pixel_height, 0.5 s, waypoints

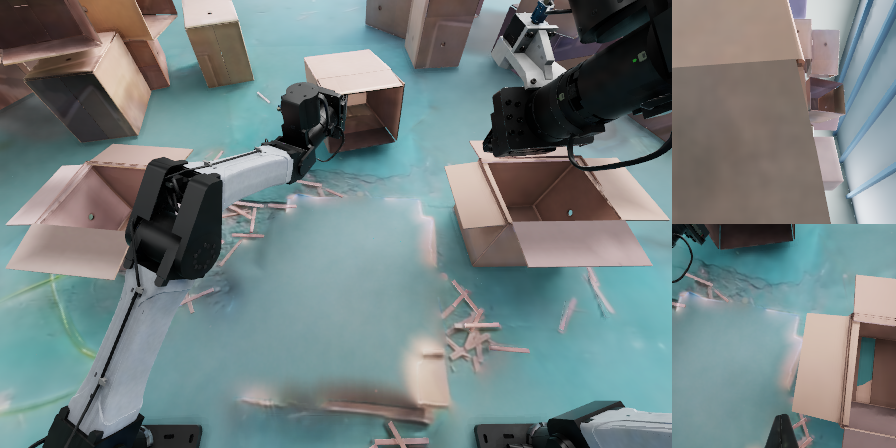R 203 259 307, -16 84 51, 98 8 17, 0. L 10 377 622, 44 2 90, 1 -100 2, 3. Camera 554, -1 82 57, 100 2 0

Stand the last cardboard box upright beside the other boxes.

R491144296500500500501 L336070266472503497497
